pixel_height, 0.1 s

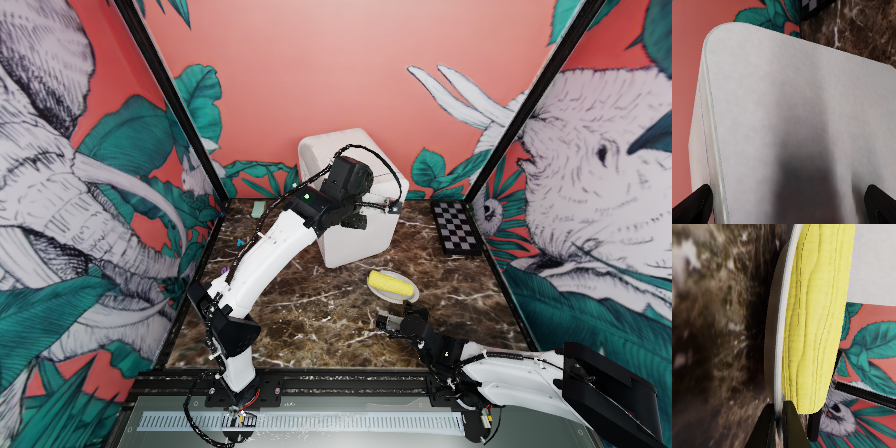R 237 746 278, -3 48 88, -3 -88 48, 4. L 82 439 453, 45 55 71, -7 81 -58, 96. Camera 790, 1 77 64, 100 -1 0

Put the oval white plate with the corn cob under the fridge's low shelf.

R406302057500501498496 L363203337495501504500
